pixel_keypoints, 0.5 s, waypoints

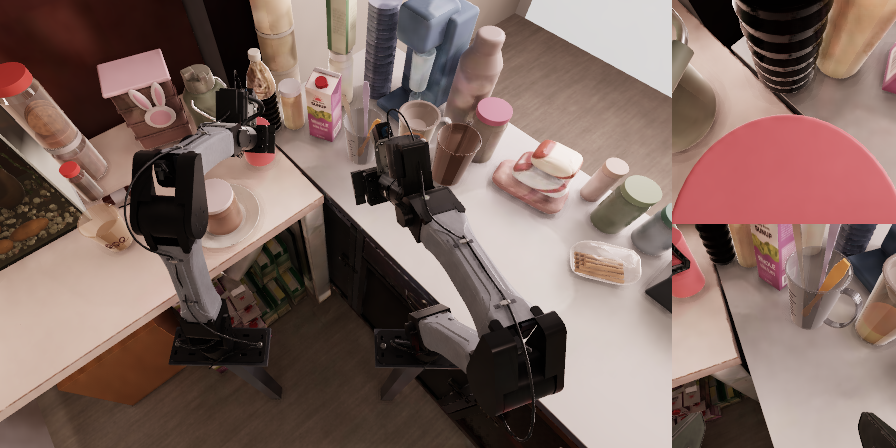R 86 -106 807, -23 -35 91, 95 -27 14, 92. L -211 -224 1002, 6 -21 98, 100 7 -5, 85. Camera 849, -1 -51 -86

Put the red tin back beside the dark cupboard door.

R562447500515436499566414500 L455357478483362474459354480
